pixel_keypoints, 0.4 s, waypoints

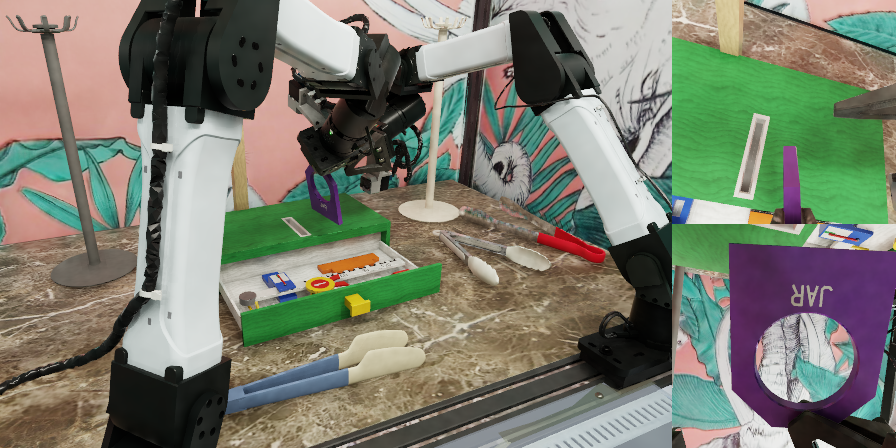R -4 -107 817, -75 57 -32, 60 39 -70, 93. L -26 -94 784, -33 32 89, 79 -43 45, 8. Camera 410, 0 -92 -38

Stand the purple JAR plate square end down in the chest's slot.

R558348509488390511532420508 L510354499488404497478412501
